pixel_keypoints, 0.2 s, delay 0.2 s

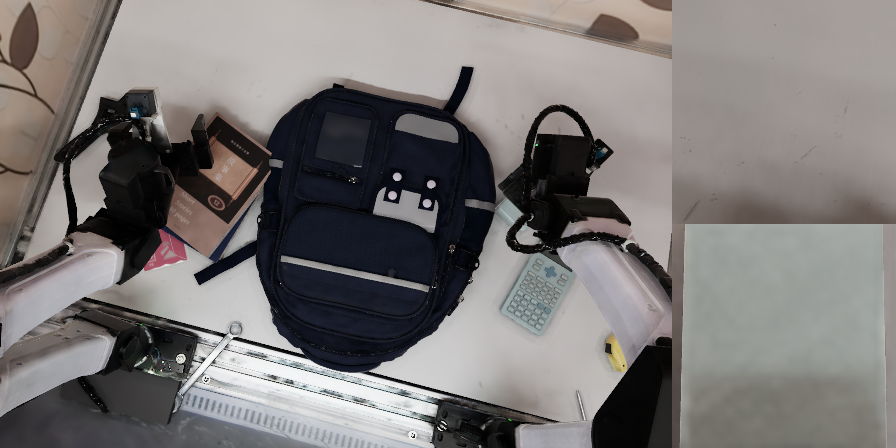R 346 -51 738, 36 -18 91, 68 72 -13, 75. L -266 -163 690, -4 -81 58, 100 -1 6, 93. Camera 749, 0 -17 -99

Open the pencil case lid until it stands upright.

R706471500681429499720483500 L321432500
